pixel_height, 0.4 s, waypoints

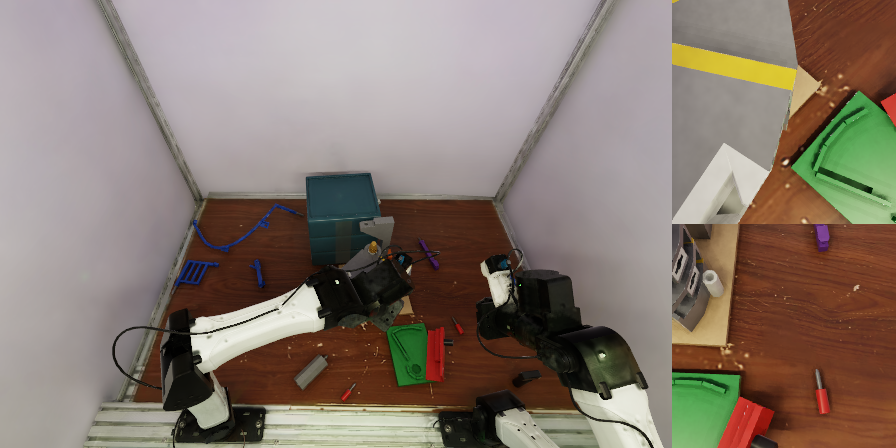R 309 618 294, -9 76 64, 99 0 15, 0. L 108 649 323, 39 80 46, 75 1 -66, 0. Camera 874, 0 77 64, 100 0 0

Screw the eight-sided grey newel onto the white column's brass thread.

R482306256500500500500 L357299232501502499500
